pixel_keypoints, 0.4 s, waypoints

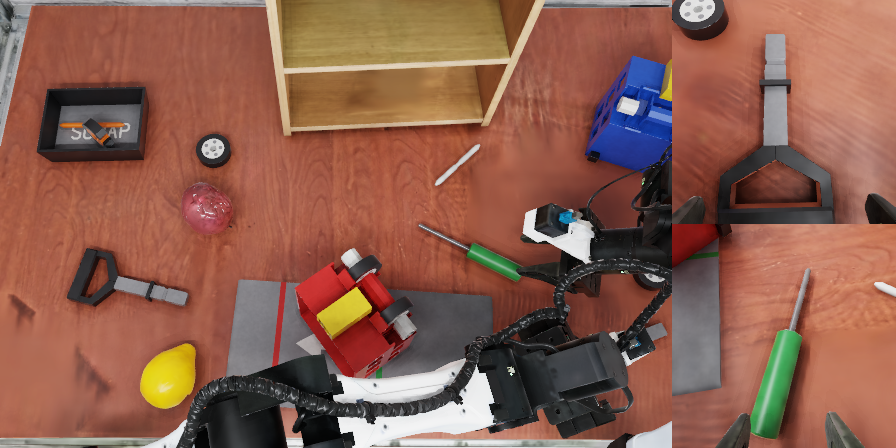R 263 42 854, -74 7 67, 24 -90 36, 45. L 314 184 805, 64 6 76, 34 87 -36, 94. Camera 855, 0 -37 -93

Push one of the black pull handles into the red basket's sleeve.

R782540499688581499694512501 L705731532758775534716654531
